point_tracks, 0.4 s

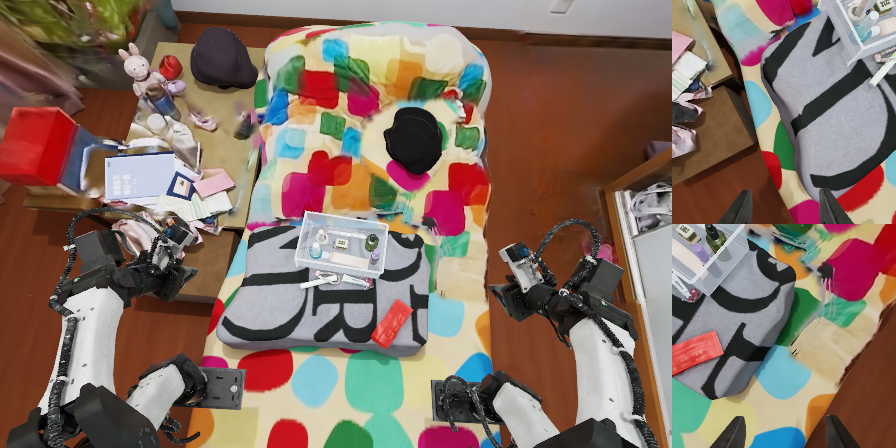R 366 133 770, -28 -13 95, 89 -41 21, 45. L -335 97 776, 30 -8 95, 84 49 -23, 39. Camera 1016, 1 -41 -91
0: (548.7, 302.9, 0.655)
1: (490.2, 290.8, 0.763)
2: (513.5, 277.7, 0.776)
10: (140.5, 280.3, 0.661)
11: (195.5, 274.8, 0.769)
12: (175.6, 261.0, 0.782)

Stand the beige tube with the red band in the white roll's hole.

0: (548.7, 303.0, 0.655)
1: (490.0, 290.9, 0.763)
2: (513.6, 277.7, 0.776)
10: (139.7, 280.9, 0.659)
11: (194.8, 274.8, 0.767)
12: (174.5, 260.6, 0.780)
